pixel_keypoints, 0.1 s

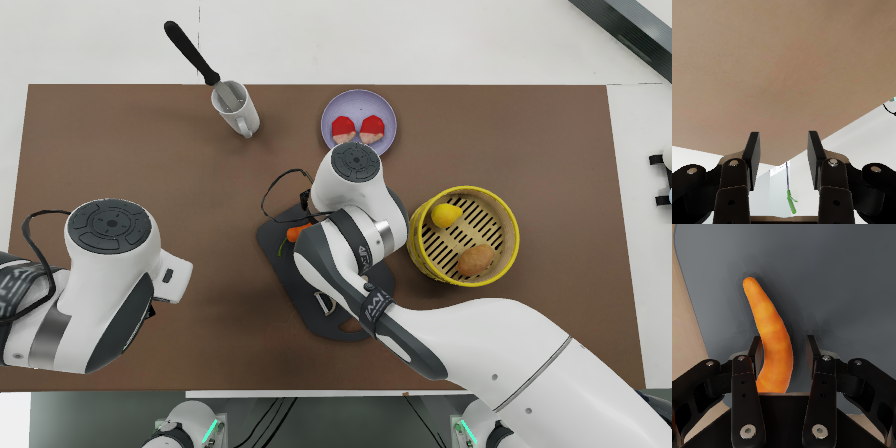R -49 6 721, -21 26 94, 56 82 -10, 43. L -398 137 569, -49 40 78, 52 85 -11, 38. Camera 746, 0 -12 -99

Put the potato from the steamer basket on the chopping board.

R489480477473489480486517481 L294581500304624500291585500
